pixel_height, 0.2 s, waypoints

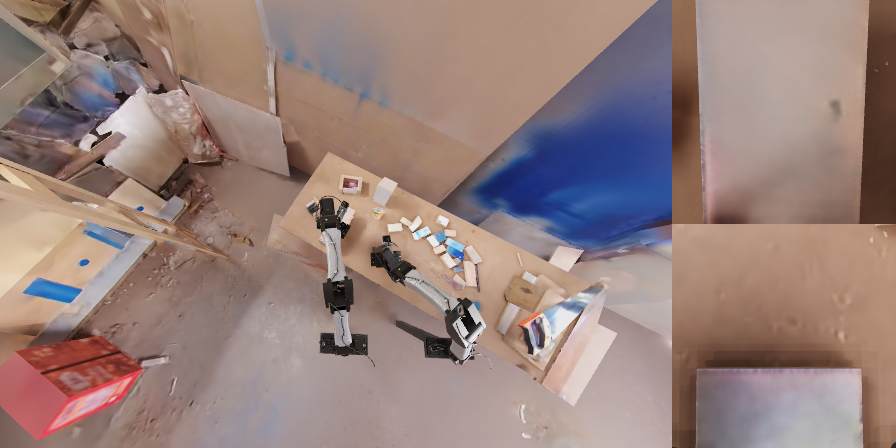R 235 1028 176, -2 88 48, 100 -1 5, 92. L 6 950 302, 17 94 28, 85 0 -52, 91. Camera 1058, 1 95 31, 100 -1 0

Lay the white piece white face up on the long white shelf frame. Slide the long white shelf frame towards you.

R382254031501500500500 L336225103500500500501
